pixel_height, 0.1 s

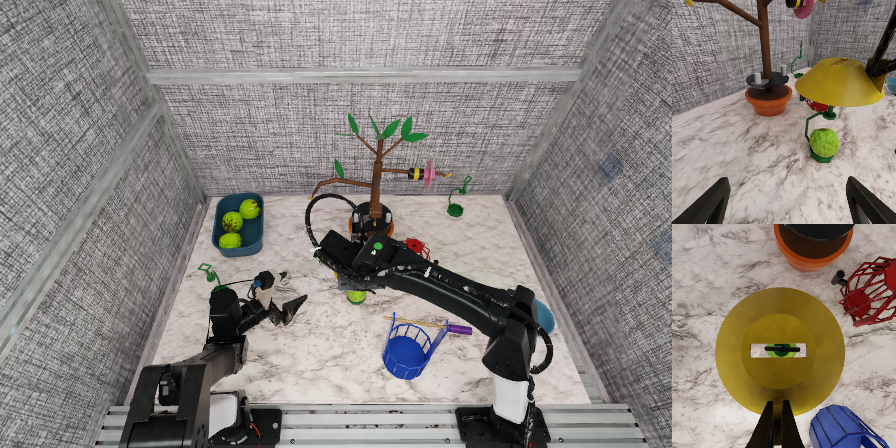R 50 686 410, 2 87 50, 100 -3 2, 6. L -118 738 409, 74 13 66, 67 0 -74, 83. Camera 887, -1 77 64, 100 1 0

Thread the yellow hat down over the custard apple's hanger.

R360276199502500502494 L292287149500500500499
